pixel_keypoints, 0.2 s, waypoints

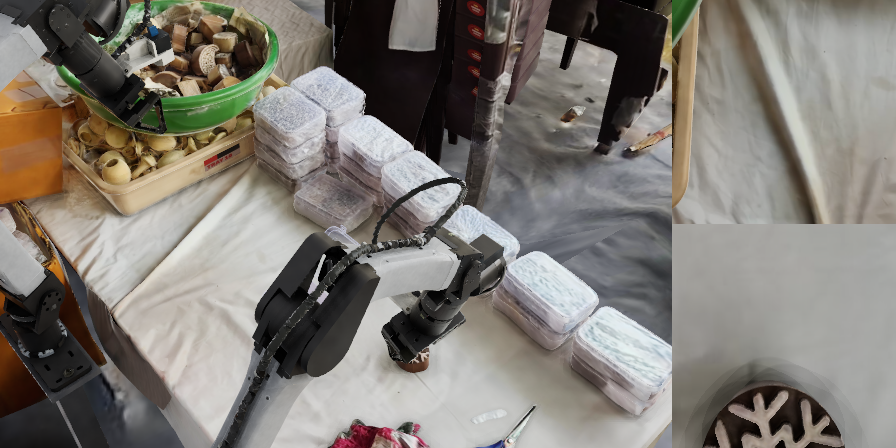R 122 187 1079, -17 53 83, 78 -44 44, 76. L -309 -174 1086, 34 43 84, 70 48 -53, 93. Camera 917, 0 -73 -68

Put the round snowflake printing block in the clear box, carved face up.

R597637511554707510595663508 L261269500
